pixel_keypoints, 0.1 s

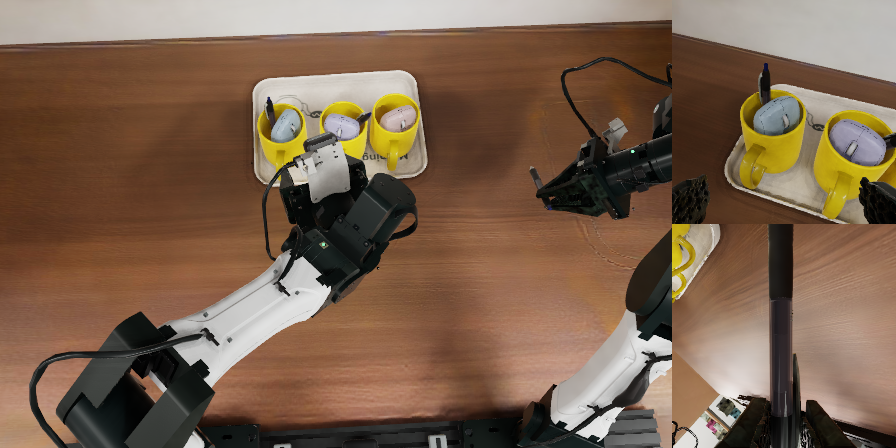R 316 -39 812, -67 28 69, 63 70 33, 13. L -32 -83 791, -31 -68 67, 94 -32 11, 69. Camera 907, -1 -35 -94

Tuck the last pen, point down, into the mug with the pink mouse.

R785393487693422484698439478 L479513485486416491428439490
